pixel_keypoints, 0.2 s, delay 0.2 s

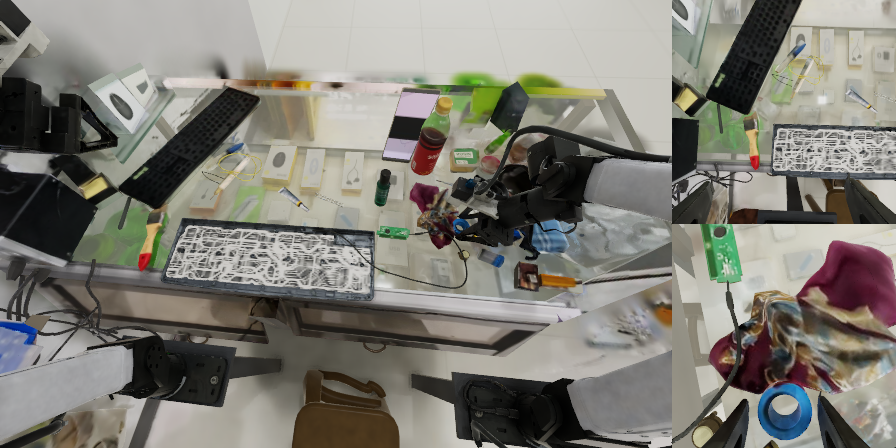R 271 5 583, -46 24 85, 35 -84 42, 48. L -337 -109 347, 6 -2 100, 100 6 -6, 92. Camera 555, -4 -45 -89

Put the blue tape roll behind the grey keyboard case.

R684479503623526501629482505 L114310500
